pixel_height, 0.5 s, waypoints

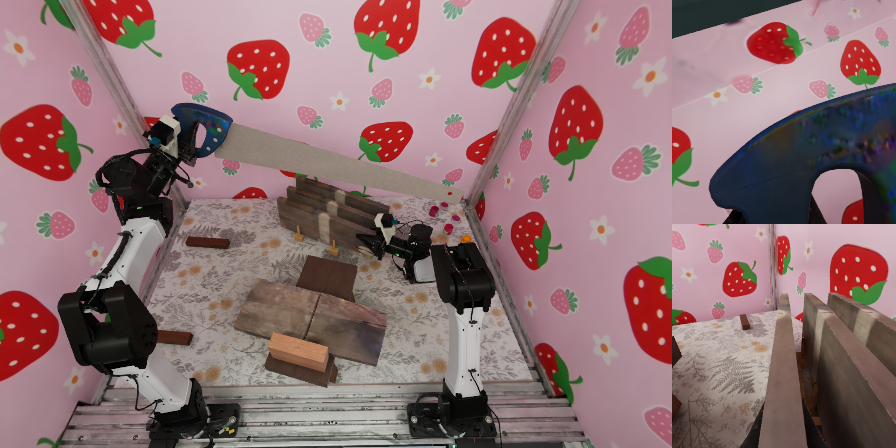R 81 741 605, -90 0 43, 43 1 90, 19. L -326 353 617, 44 -45 78, 84 51 -18, 28. Camera 871, 0 75 66, 100 0 0

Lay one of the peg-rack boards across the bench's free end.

R361219197498503498481 L190120518500500500472
